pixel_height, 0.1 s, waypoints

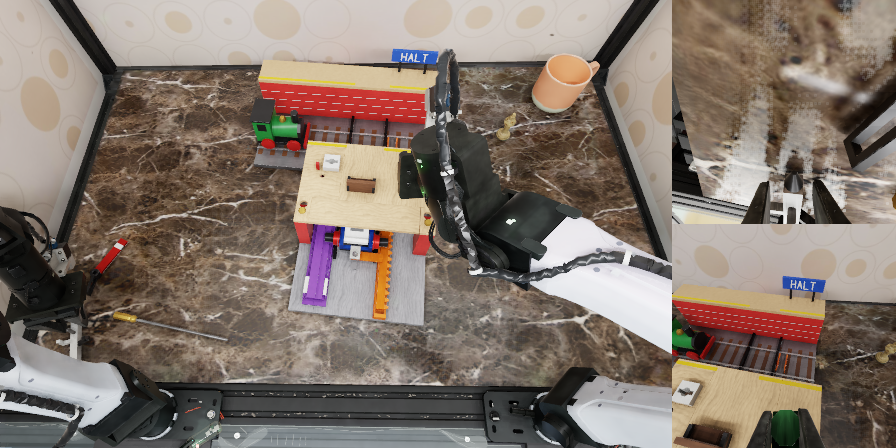R 116 484 359, -6 48 88, 100 0 7, 18. L -473 683 148, -4 95 -31, 95 13 29, 28. Camera 702, -2 90 44, 100 3 0

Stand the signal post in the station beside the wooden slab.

R424149211500500499482 L072323018500500500499
